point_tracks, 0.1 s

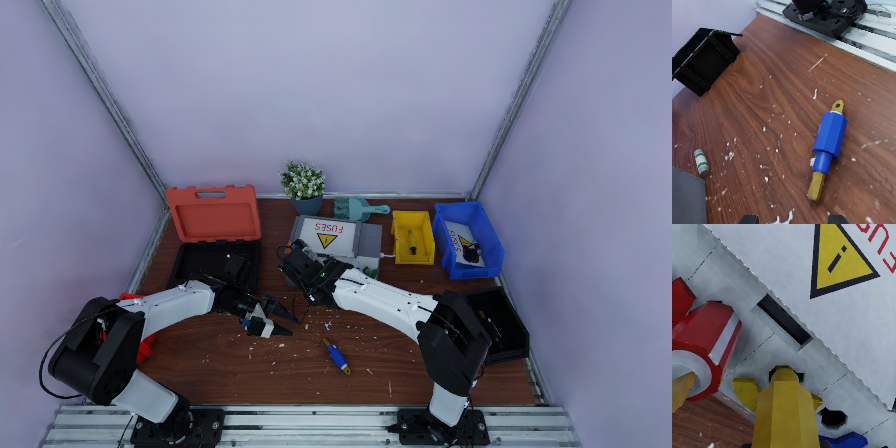R -18 125 841, 10 -9 99, 77 -63 -14, 26. L -111 248 777, 90 42 7, -42 91 -5, 31. Camera 877, -1 -64 -77
0: (322.4, 283.4, 0.722)
1: (322.5, 276.4, 0.844)
2: (335.7, 265.9, 0.838)
10: (245.0, 306.1, 0.768)
11: (286.1, 335.6, 0.775)
12: (295.0, 316.2, 0.778)

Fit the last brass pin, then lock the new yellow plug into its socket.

0: (322.7, 283.9, 0.728)
1: (324.7, 275.8, 0.849)
2: (334.5, 267.9, 0.844)
10: (245.0, 306.0, 0.768)
11: (286.0, 335.6, 0.775)
12: (295.1, 316.2, 0.778)
